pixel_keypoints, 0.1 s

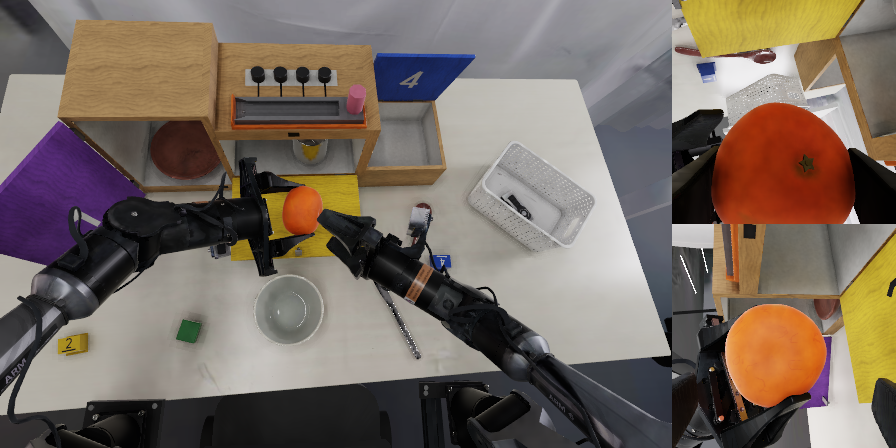R -4 14 520, -83 -48 29, 9 39 92, 99. L -57 -19 528, 76 -13 64, -18 -98 2, 67. Camera 707, 9 -30 -95

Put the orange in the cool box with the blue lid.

R567575500493488495501534503 L391499513462449512470527507
